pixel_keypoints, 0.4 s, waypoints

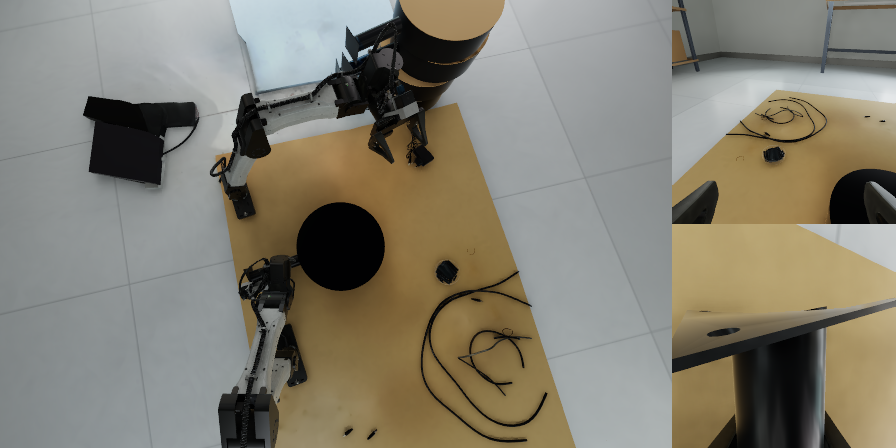R -238 162 841, -46 -19 87, -30 -89 -35, 40. L 176 -184 582, 49 87 -8, -87 48 -9, 93. Camera 894, 0 -14 -99

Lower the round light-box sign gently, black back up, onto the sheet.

R444589506437572498436564515 L547329499550406499591373500
